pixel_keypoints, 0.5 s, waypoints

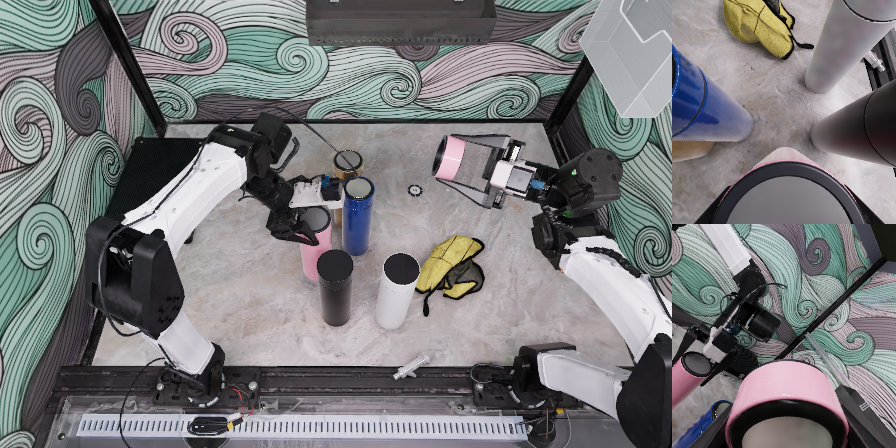R 177 -98 629, -96 -28 3, 26 -94 -23, 65. L -40 5 784, 59 53 61, -15 81 -56, 65. Camera 858, -1 -55 -83

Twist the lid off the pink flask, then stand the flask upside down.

R668474494592433464618377494 L437457517474543511484477521
